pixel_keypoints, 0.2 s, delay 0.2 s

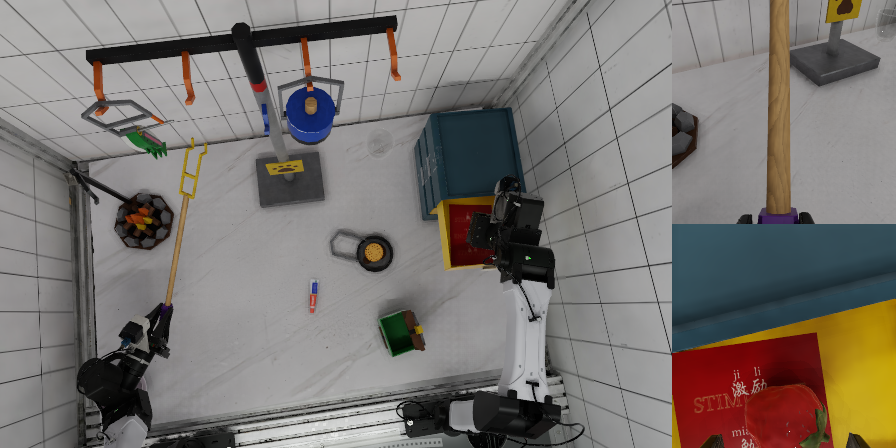R 330 -1 975, 6 -26 96, 99 15 -2, 60. L -386 196 1009, 37 -82 43, 93 37 -9, 20. Camera 1164, 0 -19 -98

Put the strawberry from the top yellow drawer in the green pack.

R664526520629495516668503516 L301705500336634501324625500
